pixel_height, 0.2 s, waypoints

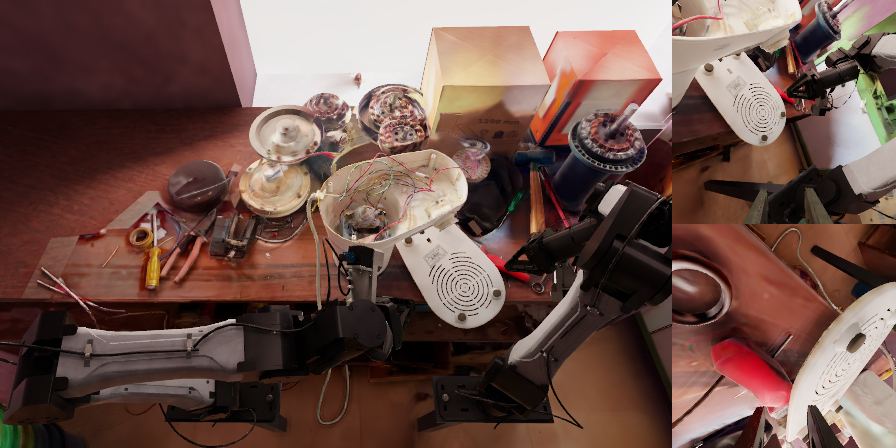R 363 813 360, -59 81 1, -64 -46 -61, 30. L 90 626 207, 71 51 49, 69 -66 -30, 27. Camera 858, -2 87 50, 100 2 0

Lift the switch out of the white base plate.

R499228074516487462501 L402306232500500500499
